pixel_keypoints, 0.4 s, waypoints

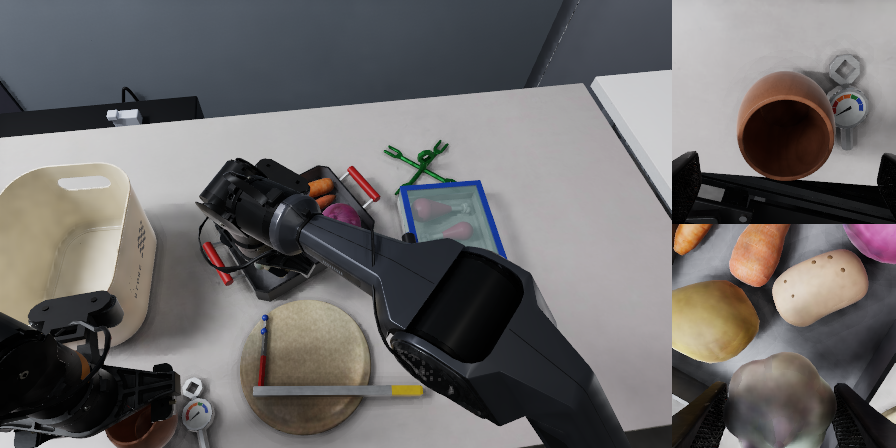R -103 41 656, -1 30 95, 86 50 -14, 57. L -238 208 484, -1 53 85, 98 -17 12, 99. Camera 639, 0 -53 -85

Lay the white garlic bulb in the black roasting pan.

R417519530411532525449568526 L234749507344767506229803503
